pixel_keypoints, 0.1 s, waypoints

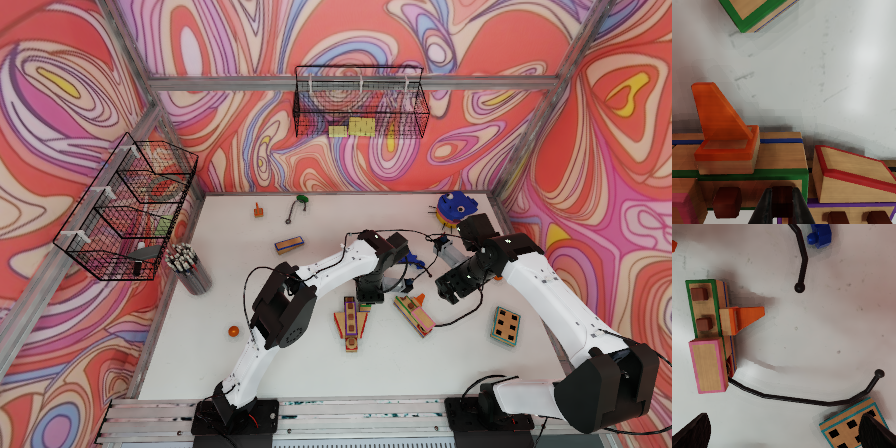R 306 157 805, -6 44 89, 85 -44 28, 91. L 86 210 881, -1 64 77, 3 77 -64, 13. Camera 891, 0 -63 -78

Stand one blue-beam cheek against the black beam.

R640569499601608499635575501 L535579500532614506532605496
